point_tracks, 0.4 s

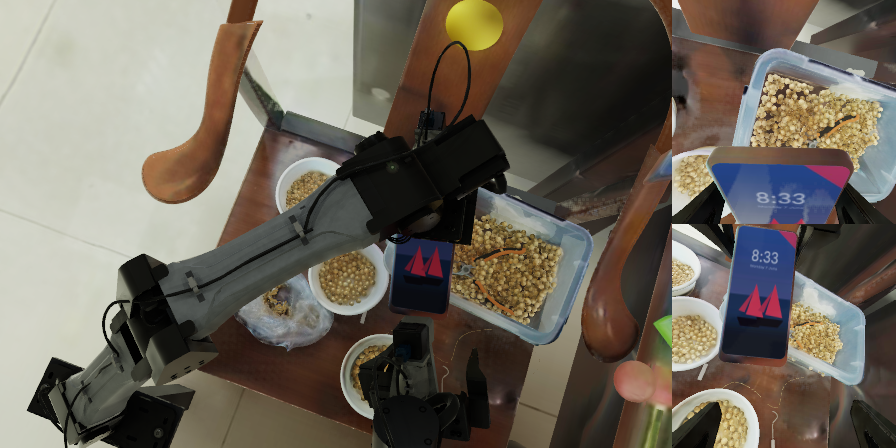R 116 154 682, 32 -56 76, 93 1 -38, 92. L 117 -10 742, 27 10 96, 95 12 -28, 77. Camera 871, 0 -24 -97
0: (412.2, 441.7, 0.591)
1: (388.9, 350.6, 0.703)
2: (483.0, 359.8, 0.661)
10: (414.3, 203.9, 0.627)
11: (465.8, 220.5, 0.729)
12: (390.2, 212.0, 0.756)

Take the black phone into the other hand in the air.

0: (412.4, 440.5, 0.602)
1: (388.7, 353.2, 0.716)
2: (481.4, 360.7, 0.674)
10: (418.1, 219.8, 0.618)
11: (470.9, 237.8, 0.716)
12: (401.9, 234.8, 0.744)
